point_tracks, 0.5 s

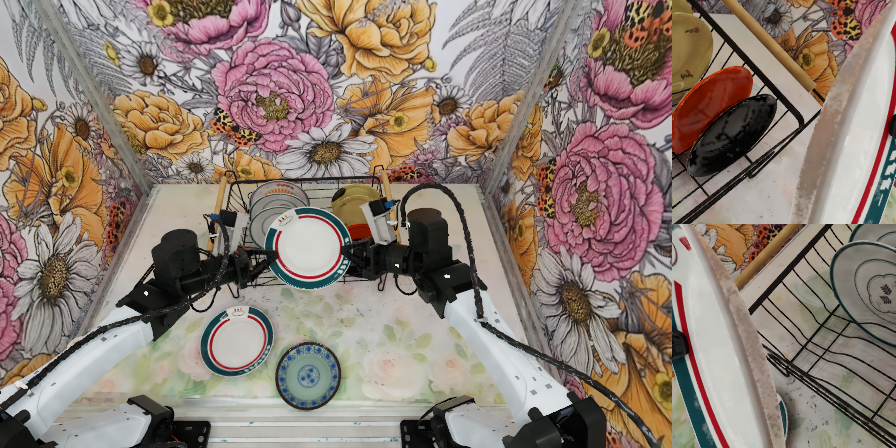R 22 54 732, -83 -11 54, 55 -21 81, 4. L -132 65 739, 84 -23 49, 52 14 -84, 3. Camera 882, 0 -63 -77
0: (401.6, 259.8, 0.668)
1: (343.7, 251.8, 0.723)
2: (349.9, 248.6, 0.742)
10: (213.3, 272.7, 0.680)
11: (274.2, 256.5, 0.729)
12: (269.9, 254.1, 0.748)

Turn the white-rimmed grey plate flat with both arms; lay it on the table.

0: (404.1, 260.6, 0.677)
1: (347.2, 270.0, 0.729)
2: (352.2, 272.0, 0.744)
10: (216.6, 274.5, 0.677)
11: (277.5, 273.8, 0.734)
12: (273.7, 276.5, 0.749)
